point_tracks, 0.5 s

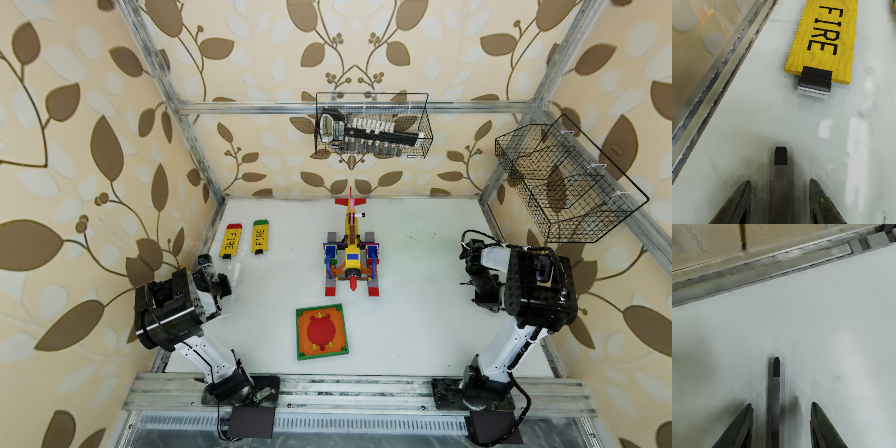R 504 255 873, 56 68 47, -35 71 -62, 36. L -409 193 956, -22 -16 96, 95 -24 18, 36. Camera 871, -2 -64 -77
0: (483.5, 282.3, 0.817)
1: (495.0, 296.8, 0.891)
2: (495.2, 312.4, 0.856)
10: (210.4, 293.6, 0.840)
11: (226.3, 277.5, 0.961)
12: (209.6, 282.1, 0.951)

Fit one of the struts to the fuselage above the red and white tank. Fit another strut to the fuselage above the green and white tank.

0: (483.3, 282.6, 0.822)
1: (492.6, 296.1, 0.901)
2: (492.5, 311.9, 0.867)
10: (211.1, 294.9, 0.846)
11: (227.2, 279.1, 0.966)
12: (210.6, 283.7, 0.957)
